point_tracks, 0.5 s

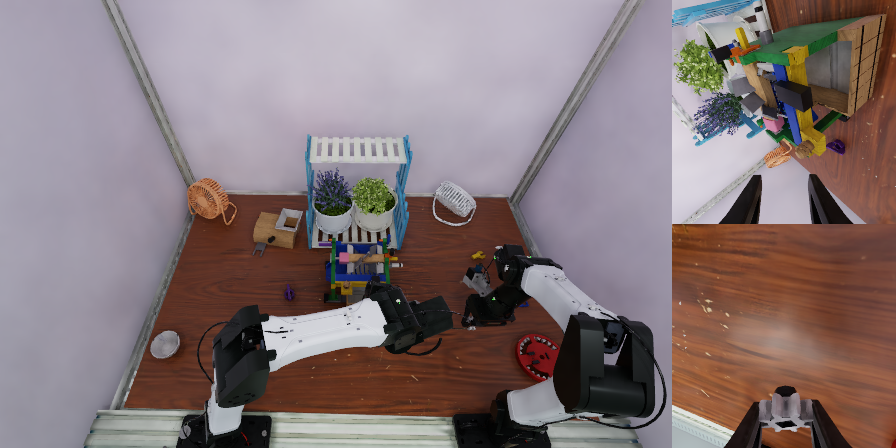R 344 250 849, -29 63 72, 95 9 29, 35. L 76 153 760, -18 -24 95, -25 95 19, 34. Camera 882, 0 -63 -77
0: (502.1, 300.7, 0.762)
1: (462.5, 322.5, 0.841)
2: (480.4, 322.7, 0.857)
10: (386.2, 318.6, 0.646)
11: (366.1, 302.3, 0.765)
12: (372.5, 280.6, 0.755)

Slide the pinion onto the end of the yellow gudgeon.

0: (484.0, 277.6, 0.791)
1: (437.6, 289.0, 0.862)
2: (440.5, 285.9, 0.878)
10: (386.2, 318.6, 0.645)
11: (366.1, 302.2, 0.765)
12: (372.5, 280.5, 0.755)
